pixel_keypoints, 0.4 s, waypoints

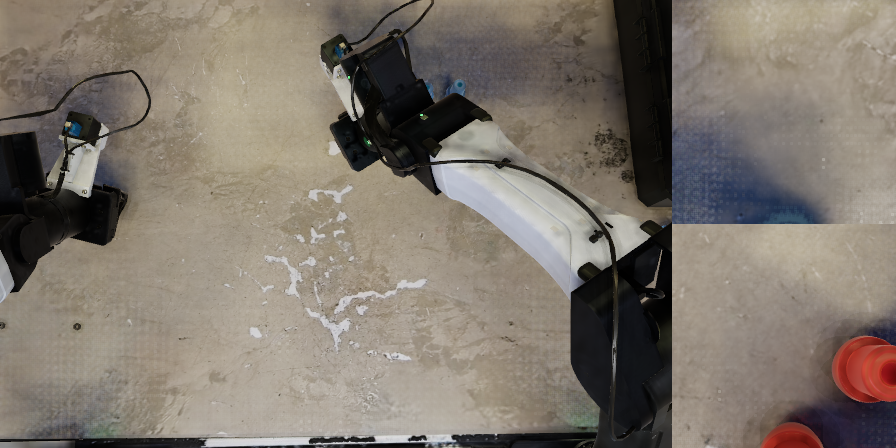R 29 -132 759, -26 -20 94, 84 -53 12, 16. L -307 -37 755, 11 -25 96, 97 24 -5, 43. Camera 752, 1 -21 -98

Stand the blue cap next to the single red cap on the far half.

R555378526521385527534373525 L218491500292467500251452500
